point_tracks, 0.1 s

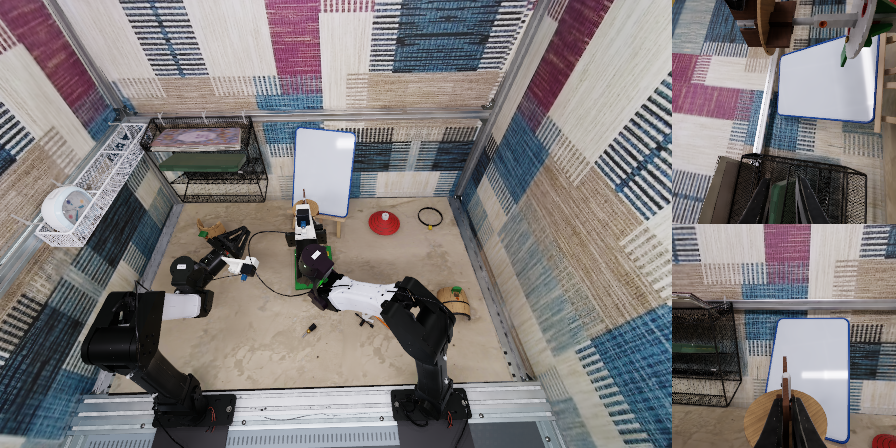R -84 -35 792, -9 -88 46, 100 -8 5, 4. L -264 23 848, 61 -72 33, 12 50 86, 19. Camera 902, -1 -62 -78
0: (307.0, 252.3, 0.737)
1: (300.5, 211.3, 0.792)
2: (309.3, 210.6, 0.793)
10: (212.9, 263.8, 0.808)
11: (246.8, 235.2, 0.865)
12: (241.5, 228.7, 0.831)

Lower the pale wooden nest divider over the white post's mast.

0: (308.2, 256.6, 0.749)
1: (302.7, 215.5, 0.802)
2: (310.0, 215.0, 0.803)
10: (212.9, 263.8, 0.808)
11: (246.8, 235.2, 0.865)
12: (241.4, 228.6, 0.831)
